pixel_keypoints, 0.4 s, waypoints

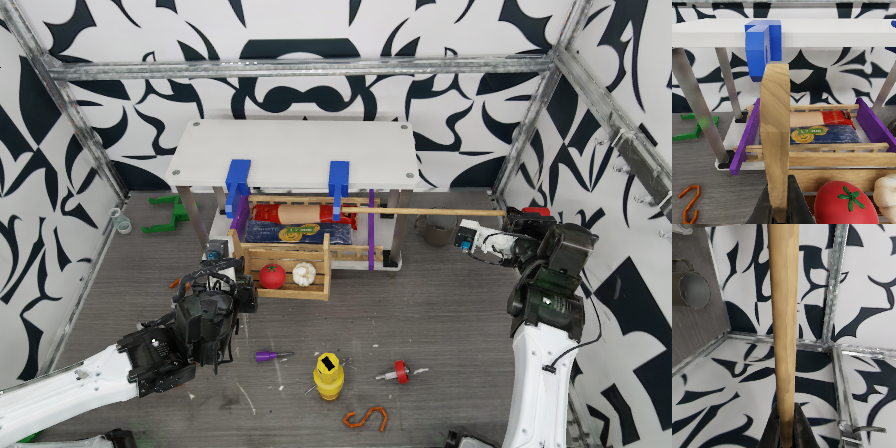R 315 -18 718, 5 -59 80, 0 -80 -60, 9. L -180 71 732, 6 -61 79, 100 4 -4, 8. Camera 889, -1 -63 -77

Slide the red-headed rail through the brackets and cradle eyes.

R697551501673492497675478505 L388619520410545517399544516
